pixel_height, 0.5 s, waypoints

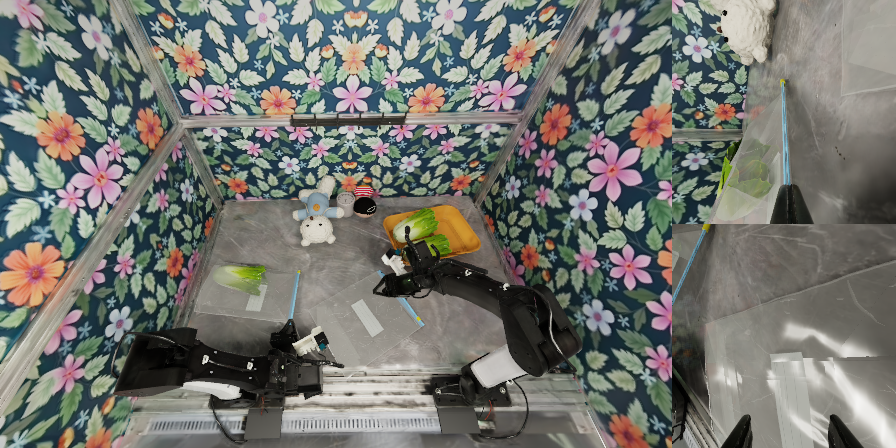R 133 804 388, -67 73 10, 72 63 28, 43. L -147 812 290, -3 32 95, 22 93 -30, 2. Camera 890, -1 77 64, 100 1 0

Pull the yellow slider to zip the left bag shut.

R381292086499500500501 L290323081501500500498
